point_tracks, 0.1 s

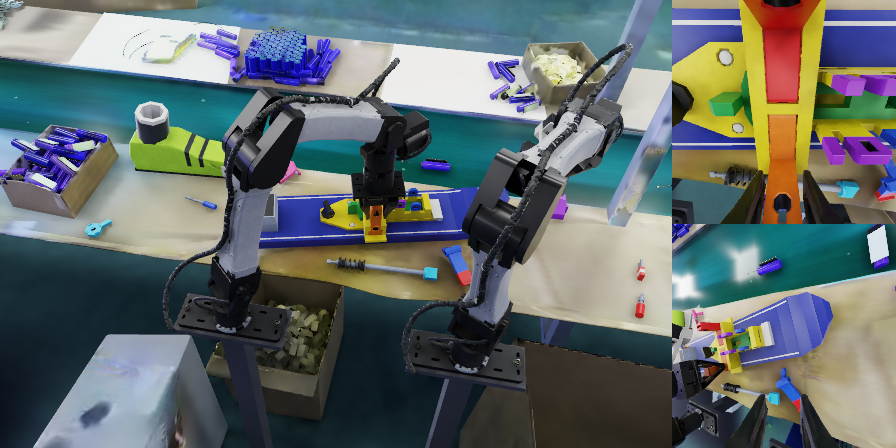R 335 -81 1123, -34 18 92, 86 45 23, 29. L 81 -21 1216, 1 64 77, 100 -5 4, 32. Camera 970, 0 -67 -74
0: (557.8, 163.4, 1.013)
1: (503.8, 175.1, 1.118)
2: (524.3, 187.1, 1.129)
10: (379.0, 171.8, 1.124)
11: (388.8, 212.8, 1.217)
12: (363.3, 214.1, 1.215)

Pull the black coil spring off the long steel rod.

0: (549.2, 168.3, 1.016)
1: (494.8, 177.9, 1.122)
2: (521.5, 197.0, 1.131)
10: (379.1, 167.0, 1.113)
11: (392.9, 208.3, 1.206)
12: (359.3, 209.9, 1.204)
